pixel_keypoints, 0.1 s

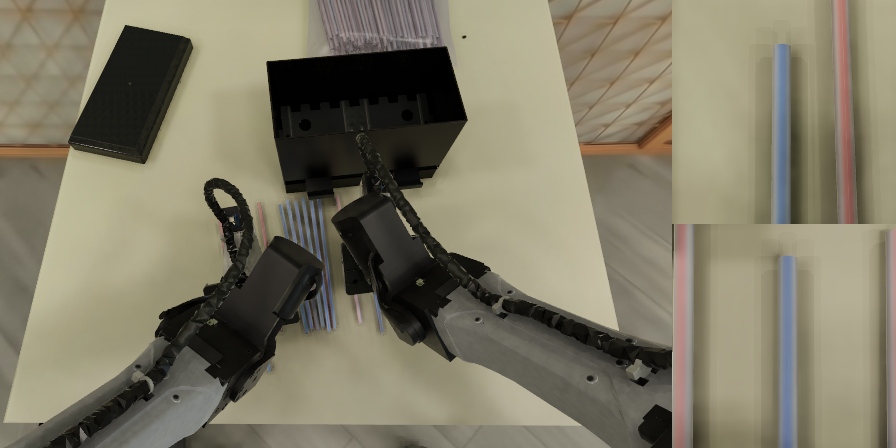R 48 34 656, -12 -18 98, 99 -12 11, 22. L -105 75 627, -11 -20 97, 98 -18 7, 23. Camera 641, 4 -37 -93

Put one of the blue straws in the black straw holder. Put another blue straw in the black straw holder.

R553574507518543506550536506 L417638515436586513407593513
